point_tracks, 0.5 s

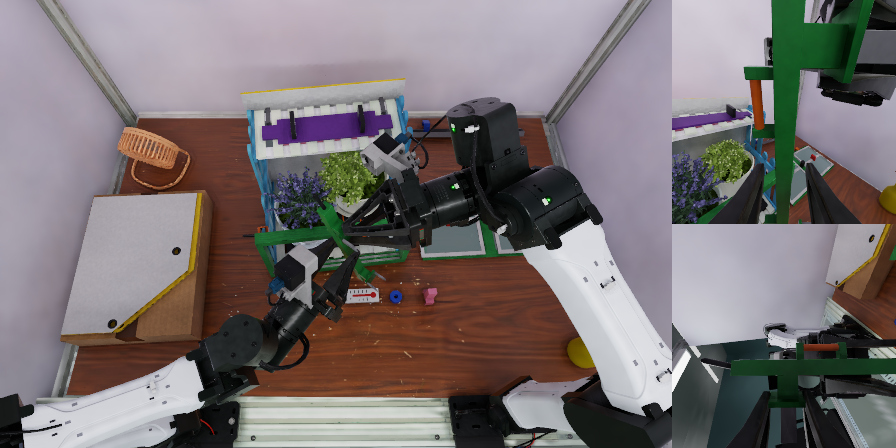R 22 9 494, -94 32 8, 21 38 90, 28. L 10 38 583, 61 -77 18, 76 51 -40, 37. Camera 875, -1 -42 -91
0: (448.2, 199.5, 0.484)
1: (350.6, 224.2, 0.472)
2: (357.1, 238.2, 0.516)
10: (290.4, 317.0, 0.562)
11: (357.9, 260.8, 0.572)
12: (328.1, 239.8, 0.594)

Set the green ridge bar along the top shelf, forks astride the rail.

0: (448.2, 199.5, 0.484)
1: (352.6, 228.3, 0.485)
2: (355.3, 234.2, 0.503)
10: (290.2, 316.9, 0.562)
11: (348.2, 254.1, 0.580)
12: (337.6, 246.6, 0.588)
